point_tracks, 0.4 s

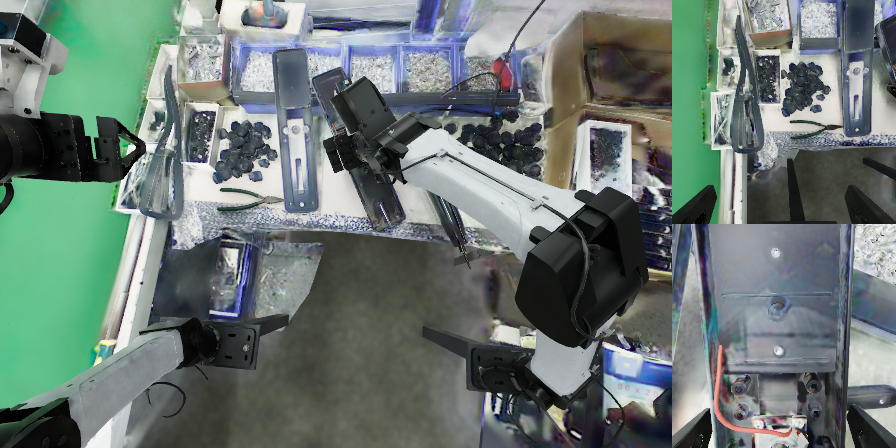R 41 -171 637, -15 -28 95, 92 -39 3, 95. L -296 -100 381, 7 -26 96, 100 9 -5, 95. Camera 639, -4 -24 -97
0: (370.6, 144.9, 0.523)
1: (330.6, 153.1, 0.635)
2: (380.7, 132.5, 0.639)
10: (-11.3, 145.6, 0.265)
11: (144.6, 148.3, 0.379)
12: (57.1, 141.3, 0.384)

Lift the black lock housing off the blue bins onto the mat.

0: (370.7, 145.1, 0.524)
1: (339.5, 149.6, 0.636)
2: (372.0, 136.3, 0.639)
10: (-2.9, 151.4, 0.266)
11: (135.3, 151.2, 0.380)
12: (78.6, 145.9, 0.383)
